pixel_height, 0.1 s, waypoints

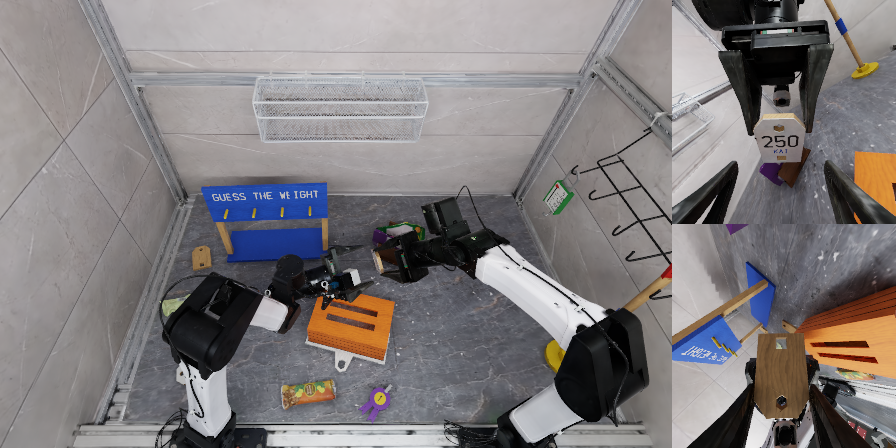R 113 684 462, -70 66 27, 29 61 -74, 51. L 69 712 468, 94 -3 34, 28 65 -71, 85. Camera 891, 1 77 64, 100 -1 0

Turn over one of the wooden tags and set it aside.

R383261207500500500460 L369263176497497500501
